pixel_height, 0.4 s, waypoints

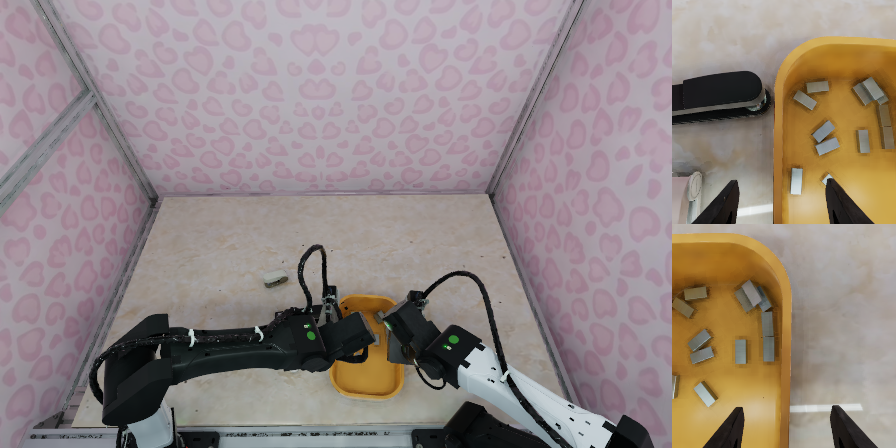R 149 796 321, -6 88 47, 99 10 -6, 55. L -12 792 341, 12 83 55, 99 -9 -8, 56. Camera 883, -1 76 65, 100 1 0

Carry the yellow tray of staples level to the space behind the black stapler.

R399343047504504501499 L336338044500500500499
